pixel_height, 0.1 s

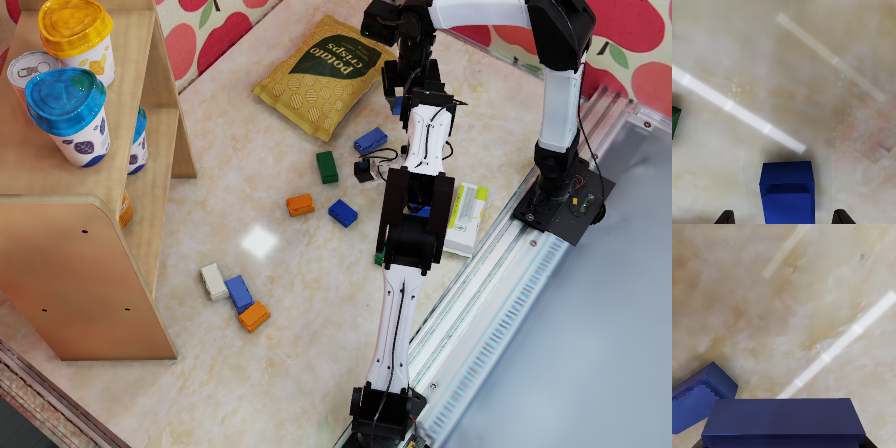R 149 1086 965, 0 100 -1, 100 0 6, 63. L 153 1120 764, -2 100 -2, 3 2 100, 51. Camera 1170, 0 85 53, 100 -1 0

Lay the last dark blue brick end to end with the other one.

R408103084500500500488 L422194058499495497499
